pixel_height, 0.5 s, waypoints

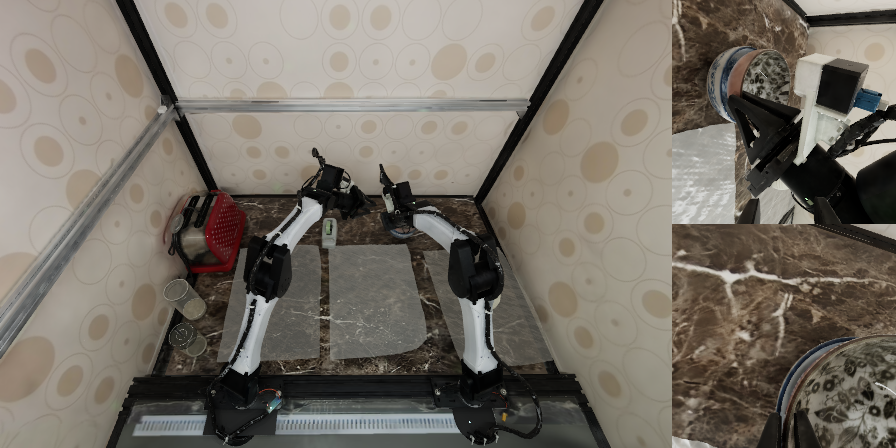R 204 797 668, -9 82 56, 95 -8 28, 6. L 114 684 631, 84 48 23, 47 -87 10, 31. Camera 881, 0 77 63, 100 0 0

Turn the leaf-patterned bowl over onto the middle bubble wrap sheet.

R394201194488517531494 L370207197500500500504
